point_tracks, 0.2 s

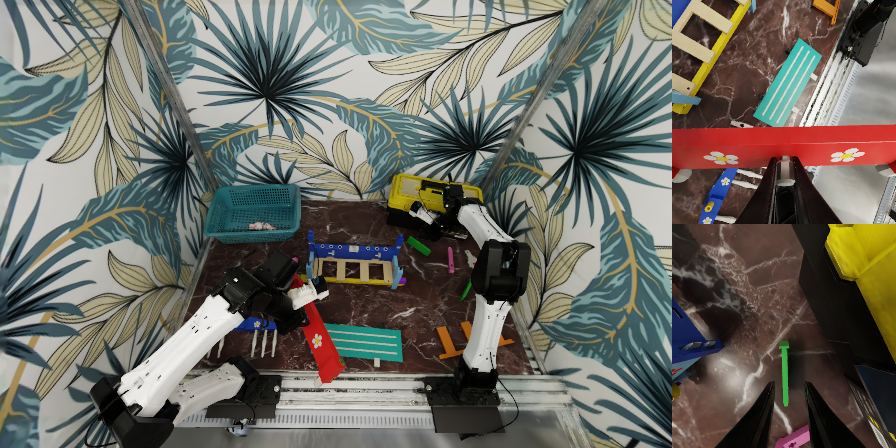R 328 36 1004, -30 35 89, 65 -61 46, 33. L -81 243 683, 44 55 71, 43 56 -70, 17. Camera 893, 2 -63 -78
0: (444.6, 222.3, 0.898)
1: (419.9, 238.2, 0.992)
2: (427.0, 229.3, 1.016)
10: (275.6, 303.7, 0.598)
11: (306.6, 325.5, 0.670)
12: (301.6, 313.7, 0.696)

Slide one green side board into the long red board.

0: (441.9, 226.8, 0.920)
1: (418.3, 243.8, 1.010)
2: (425.0, 235.0, 1.037)
10: (277.4, 301.8, 0.591)
11: (309.8, 320.6, 0.666)
12: (307.3, 314.0, 0.680)
